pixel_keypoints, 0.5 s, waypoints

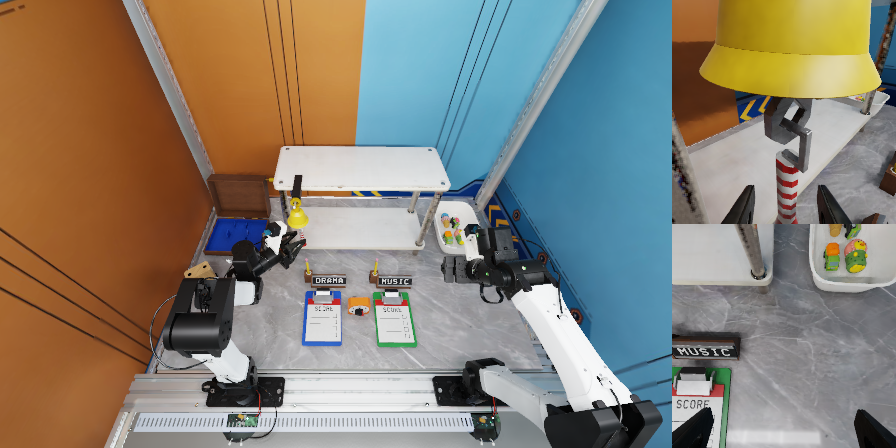R 347 123 770, -1 10 100, 100 0 1, 92. L -118 44 862, 72 -50 47, 69 55 -47, 41. Camera 863, 1 -65 -76

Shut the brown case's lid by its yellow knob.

R646570500602566500645566500 L411572462453547462439527470
